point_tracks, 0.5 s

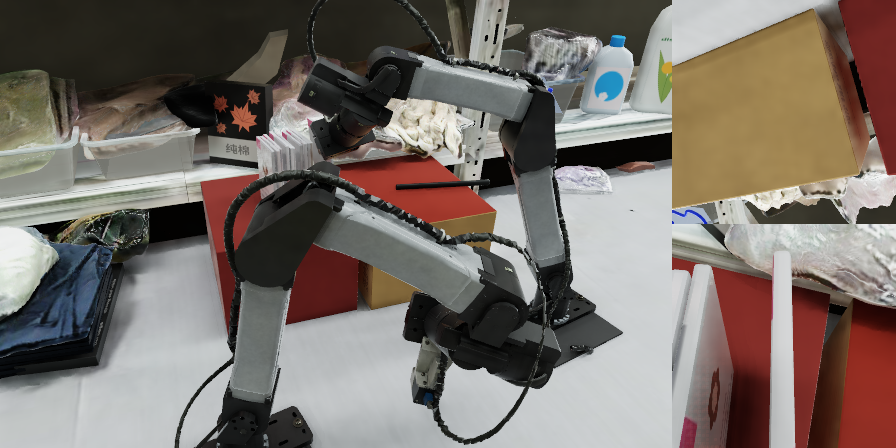R -14 -142 972, -32 17 93, 86 -35 37, 5. L 138 130 789, -9 -4 100, -97 -23 -10, 44. Camera 687, 0 -86 -52
0: (351.3, 124.2, 0.861)
1: (322.5, 149.0, 0.968)
2: (334.2, 145.0, 0.977)
10: (452.8, 330.4, 0.670)
11: (407.5, 306.4, 0.786)
12: (448.5, 315.5, 0.792)

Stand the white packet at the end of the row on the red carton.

0: (348.2, 125.5, 0.863)
1: (321.3, 148.5, 0.972)
2: (330.8, 145.3, 0.979)
10: (452.7, 330.4, 0.670)
11: (407.1, 306.2, 0.786)
12: (448.5, 315.8, 0.793)
